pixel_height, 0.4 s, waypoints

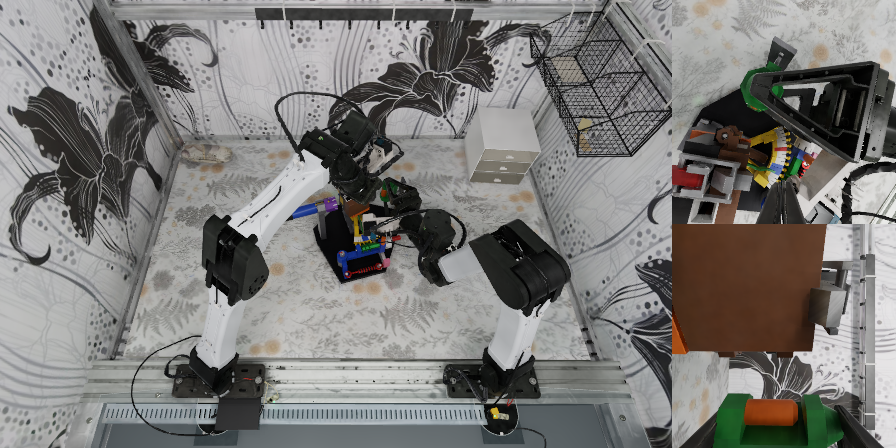R 128 746 545, -47 0 88, -1 -100 0, 70. L 75 694 494, 46 87 17, 67 -22 -71, 0. Camera 903, -1 86 52, 100 1 0

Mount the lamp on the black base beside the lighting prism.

R391190163500500500460 L370196209500500500500
